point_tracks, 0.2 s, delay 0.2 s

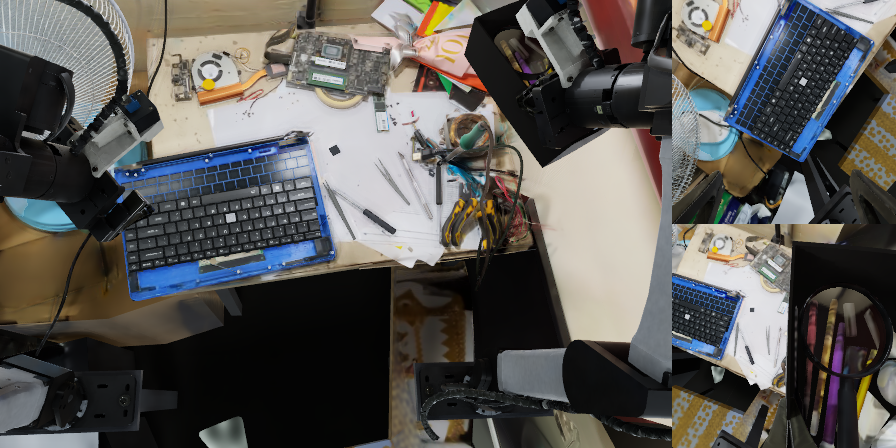R 215 -138 619, -35 -17 92, 85 -47 23, 2. L -258 -48 660, 21 3 98, 67 72 -17, 92. Camera 875, 9 -30 -95
0: (614.8, 96.7, 0.509)
1: (520.2, 105.1, 0.616)
2: (535.2, 96.8, 0.622)
10: (48.3, 171.8, 0.543)
11: (149.5, 217.2, 0.651)
12: (92.8, 151.0, 0.670)

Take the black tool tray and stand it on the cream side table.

0: (660.8, 117.6, 0.531)
1: (578.7, 110.3, 0.643)
2: (594.4, 105.5, 0.645)
10: (48.3, 171.8, 0.543)
11: (149.9, 217.6, 0.651)
12: (92.5, 150.6, 0.670)
